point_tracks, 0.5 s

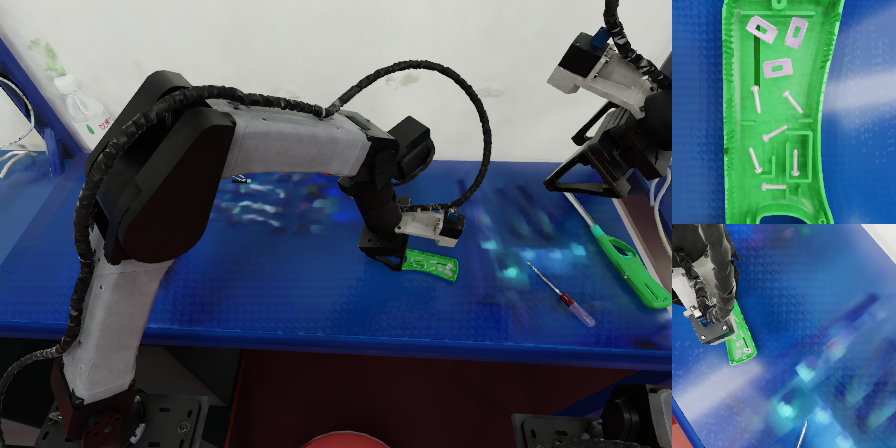R 276 -76 447, -41 24 88, 62 -63 46, 93. L 104 52 638, 34 65 68, -26 76 -60, 43. Camera 555, -3 -61 -79
0: (698.1, 107.0, 0.342)
1: (553.4, 187.6, 0.421)
2: (586.1, 134.2, 0.473)
10: (378.9, 206.2, 0.556)
11: (394.9, 270.5, 0.619)
12: (400.9, 240.3, 0.656)

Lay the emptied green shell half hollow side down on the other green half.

0: (698.0, 107.0, 0.342)
1: (553.8, 187.0, 0.422)
2: (585.8, 134.7, 0.473)
10: (377.7, 199.5, 0.544)
11: (392.6, 272.0, 0.600)
12: (401.0, 230.0, 0.652)
